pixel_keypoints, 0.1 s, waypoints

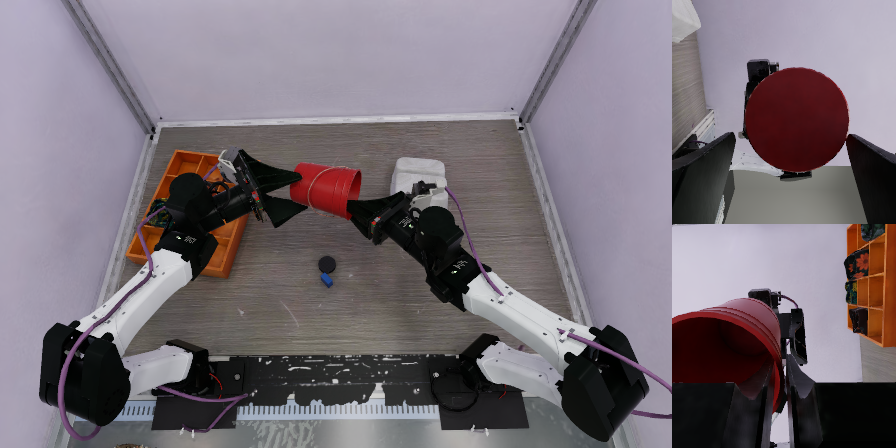R 25 -37 784, -67 -61 43, 3 55 83, 7. L -75 -65 765, 87 -45 21, -7 -52 -85, 90. Camera 952, -4 -49 -87

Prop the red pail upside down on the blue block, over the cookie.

R559528497513467499513476492 L407485496459412487469464497
